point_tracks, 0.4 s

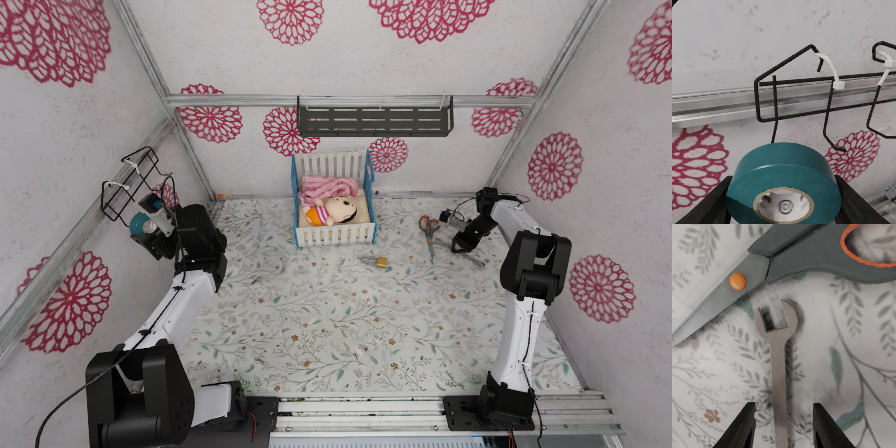R 427 77 941, -18 53 83, 65 -57 51, 42. L -441 5 627, -95 -23 21, 31 -72 62, 71. Camera 804, -1 -64 -77
0: (478.3, 228.1, 0.842)
1: (453.2, 251.2, 0.925)
2: (460.7, 240.5, 0.957)
10: (190.9, 238.4, 0.602)
11: (162.1, 212.6, 0.655)
12: (133.2, 240.8, 0.599)

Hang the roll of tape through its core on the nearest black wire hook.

0: (478.8, 227.9, 0.835)
1: (453.3, 250.1, 0.922)
2: (460.5, 239.0, 0.952)
10: (184.7, 240.0, 0.593)
11: (148.0, 220.9, 0.631)
12: (132.2, 237.0, 0.600)
